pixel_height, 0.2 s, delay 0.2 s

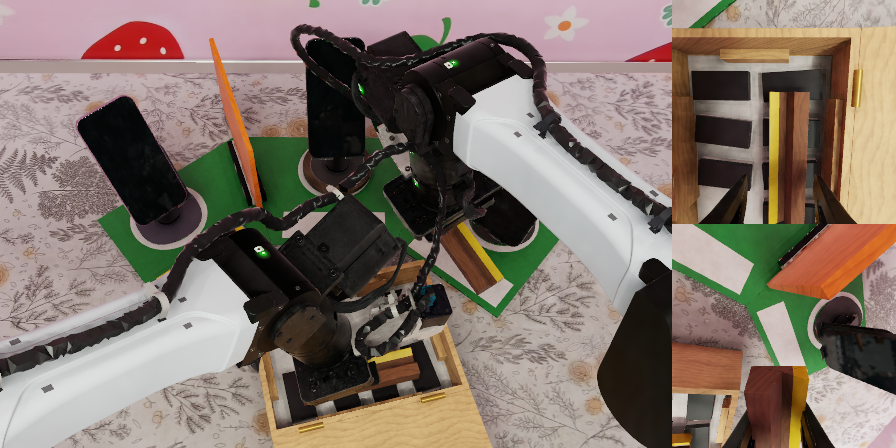R 114 629 398, 16 97 17, 85 -22 48, 32. L 14 661 249, 31 94 11, 24 4 -97, 48. Camera 759, 0 85 53, 100 0 0

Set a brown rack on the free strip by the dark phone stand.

R446223079499470494489 L352360099500500500501
